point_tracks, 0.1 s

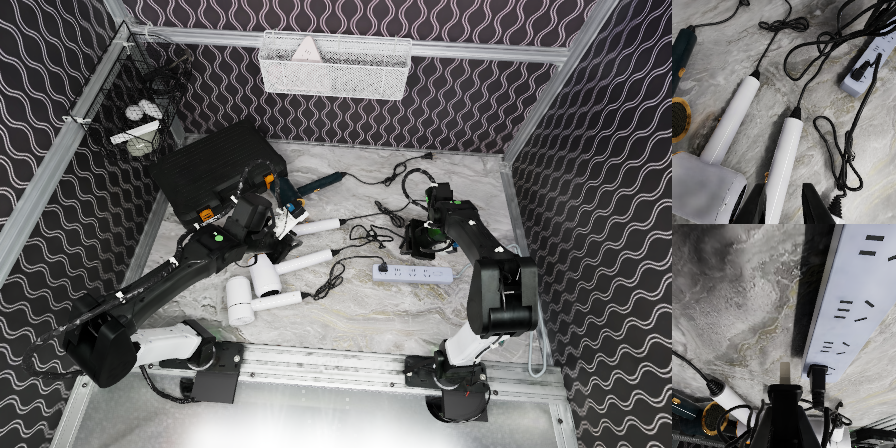R 185 70 1000, -41 37 83, -3 91 -42, 13. L -101 39 911, 58 3 81, 58 69 -44, 26. Camera 988, 1 -51 -86
0: (431.4, 234.1, 0.899)
1: (403.7, 244.0, 1.006)
2: (404.3, 255.3, 0.993)
10: (258.7, 240.0, 0.813)
11: (300.1, 246.2, 0.901)
12: (290.3, 233.2, 0.921)

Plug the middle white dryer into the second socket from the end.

0: (429.8, 241.6, 0.899)
1: (401.1, 255.7, 0.999)
2: (401.4, 262.5, 0.989)
10: (259.9, 239.8, 0.826)
11: (299.6, 245.4, 0.916)
12: (289.6, 232.6, 0.935)
